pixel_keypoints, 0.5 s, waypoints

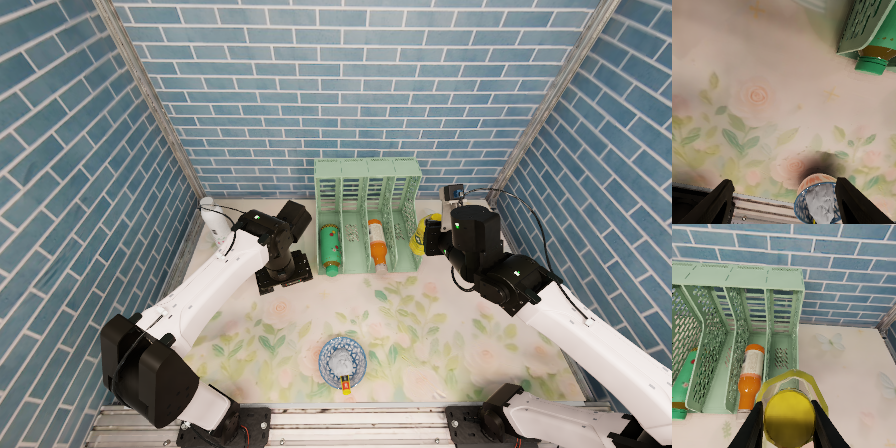R 230 -2 642, -4 -41 91, 100 -9 0, 33. L -118 144 681, 0 53 85, 95 -27 17, 74. Camera 800, 1 -64 -77

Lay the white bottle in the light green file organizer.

R626524462596477453610476455 L395494534423513544389523547
